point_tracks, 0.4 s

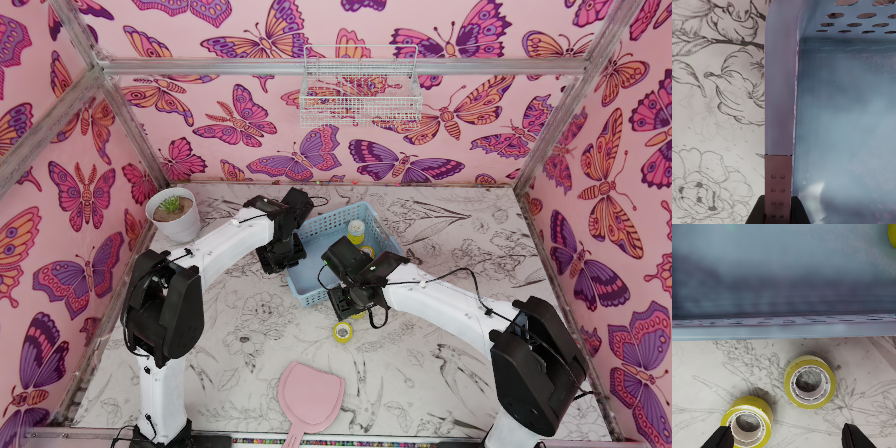R 35 174 784, -13 34 93, 91 -33 24, 61. L -131 104 855, -8 47 88, 90 -34 26, 12. Camera 815, -1 -62 -79
0: (361.6, 292.4, 0.673)
1: (335.1, 307.3, 0.775)
2: (367.0, 293.7, 0.794)
10: (280.1, 246.0, 0.749)
11: (289.2, 263.4, 0.859)
12: (277.0, 268.3, 0.851)

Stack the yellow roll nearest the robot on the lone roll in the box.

0: (358.1, 313.2, 0.658)
1: (330.6, 321.6, 0.763)
2: (363.7, 308.6, 0.781)
10: (280.1, 246.0, 0.749)
11: (287.0, 264.4, 0.858)
12: (279.4, 267.4, 0.852)
